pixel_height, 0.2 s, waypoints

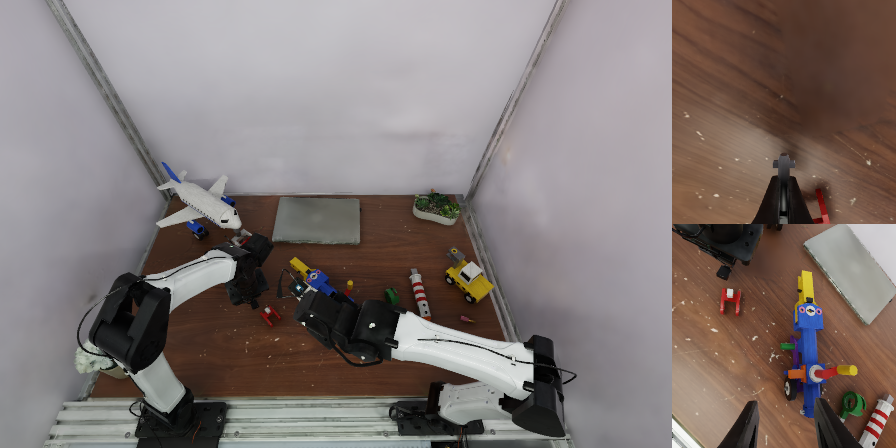R -24 682 303, -30 75 59, 64 -30 71, 40. L -241 847 420, -10 98 15, 87 2 48, 7. Camera 896, 0 78 63, 100 -1 0

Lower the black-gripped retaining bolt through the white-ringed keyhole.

R321308220504501501499 L251294056502499498493
